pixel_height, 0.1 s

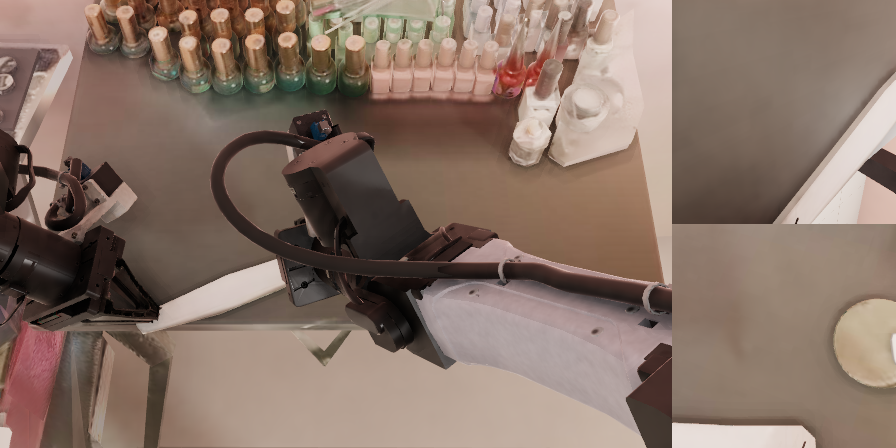R -11 649 334, -31 77 56, 92 10 38, 7. L -163 688 278, 67 74 -6, 74 -67 -1, 2. Camera 703, 2 88 47, 100 -2 0

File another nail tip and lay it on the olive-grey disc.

R291249044506514507493 L142319006498501503501
